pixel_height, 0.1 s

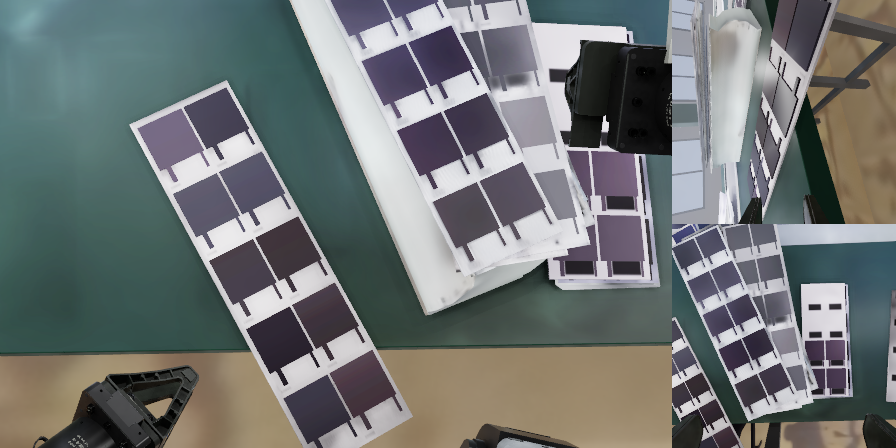R 340 710 295, -1 89 46, 100 0 1, 92. L 43 983 114, 72 36 60, -16 92 -36, 25. Camera 1021, 17 95 25, 98 -17 0

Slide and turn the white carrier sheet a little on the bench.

R639089311 L210410027510515504499
